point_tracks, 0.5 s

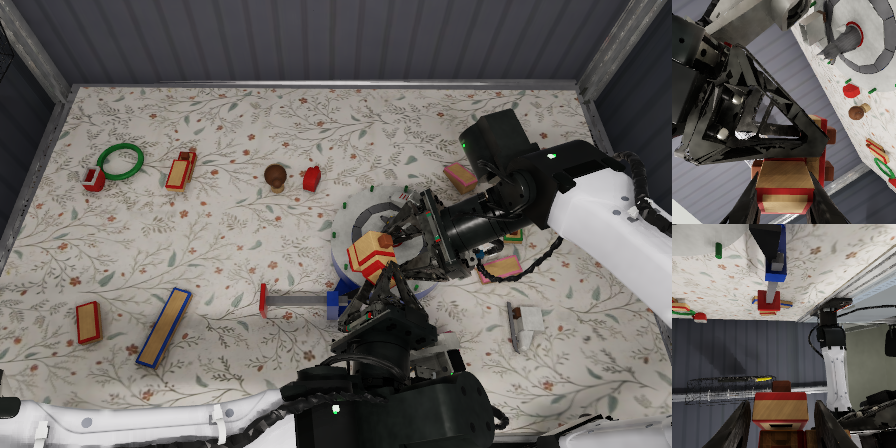R 64 45 561, -84 41 36, 20 85 -50, 46. L 56 61 515, 10 -74 67, -57 51 64, 31. Camera 709, 2 -49 -87
0: (476.4, 220.6, 0.518)
1: (380.0, 237.0, 0.578)
2: (393.1, 283.0, 0.545)
10: (380.7, 376.1, 0.435)
11: (370.4, 285.7, 0.531)
12: (398.3, 267.0, 0.499)

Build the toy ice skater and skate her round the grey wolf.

0: (512.6, 204.0, 0.509)
1: (409.2, 210.9, 0.585)
2: (433.1, 284.1, 0.534)
10: (348.2, 363.6, 0.427)
11: (349.4, 267.3, 0.513)
12: (359.6, 259.3, 0.499)
